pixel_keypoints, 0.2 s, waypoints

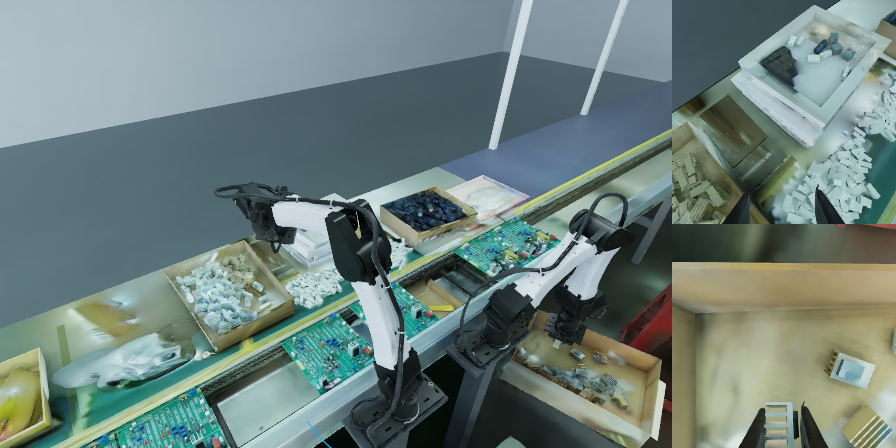R 706 367 1251, 23 63 74, 80 31 -51, 21. L -145 26 1092, 11 14 98, 99 9 -13, 42. Camera 824, 0 -83 -56

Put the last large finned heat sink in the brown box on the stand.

R727654511714676508724683512 L436506499458516500439513499
